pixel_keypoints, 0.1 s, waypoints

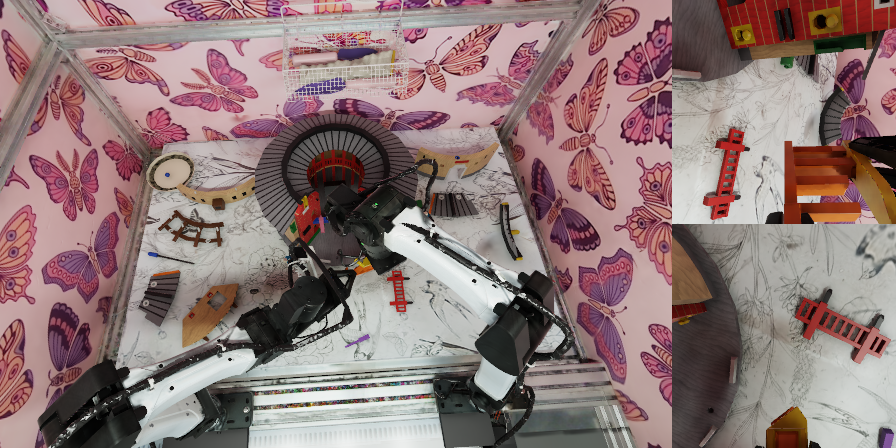R 104 67 738, 22 29 93, 47 80 -37, 18. L 30 112 734, 63 -37 69, 44 -56 -70, 6. Camera 869, -1 -44 -90

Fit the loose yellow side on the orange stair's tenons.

R538528511543543504547554513 L477620500515573503512579497
